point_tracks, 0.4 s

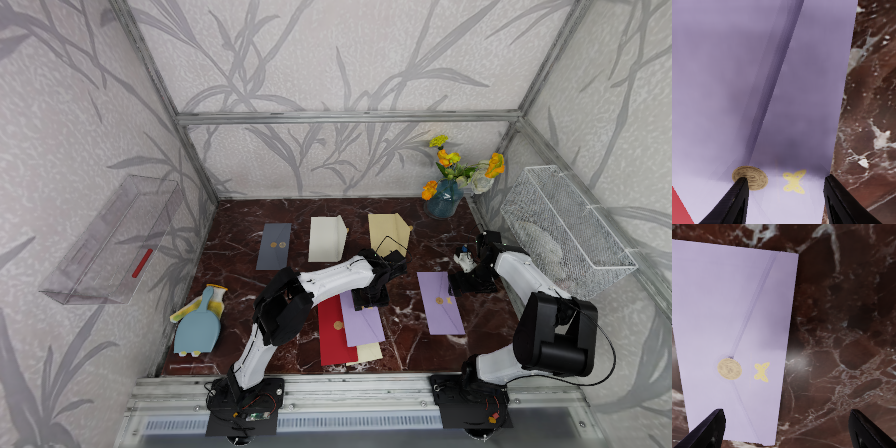R 407 213 878, -4 55 83, 99 -7 10, 85. L 101 252 857, 5 62 79, 99 -14 5, 53. Camera 886, 0 -63 -78
0: (481.7, 275.9, 0.778)
1: (447.9, 292.3, 0.873)
2: (479.1, 289.2, 0.883)
10: (370.5, 288.2, 0.763)
11: (380.0, 303.1, 0.859)
12: (356.9, 306.8, 0.855)

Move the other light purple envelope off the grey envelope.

0: (488.0, 280.0, 0.766)
1: (454.5, 298.4, 0.858)
2: (486.4, 293.8, 0.868)
10: (396.1, 292.6, 0.766)
11: (400.9, 307.2, 0.862)
12: (380.3, 311.1, 0.856)
